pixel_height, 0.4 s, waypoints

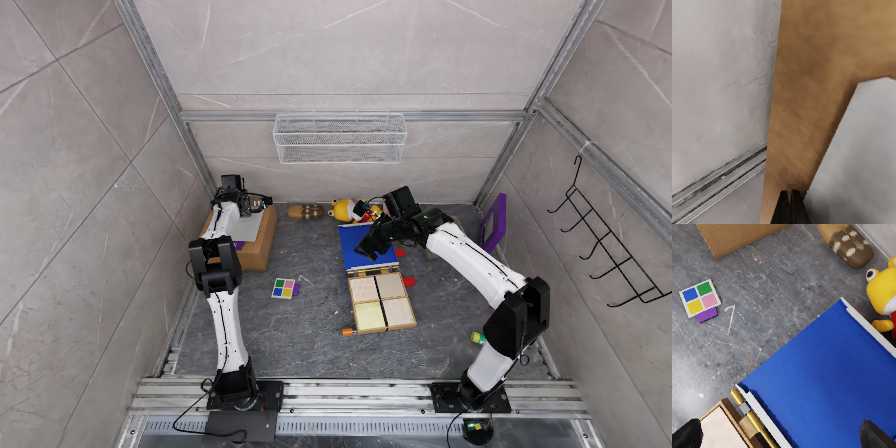R 86 655 493, -55 76 36, 54 0 84, 92. L -368 767 752, -18 71 68, 11 70 -71, 0. Camera 892, 0 76 65, 100 0 0

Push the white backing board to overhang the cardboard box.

R365238237501499503501 L241211115497500499500
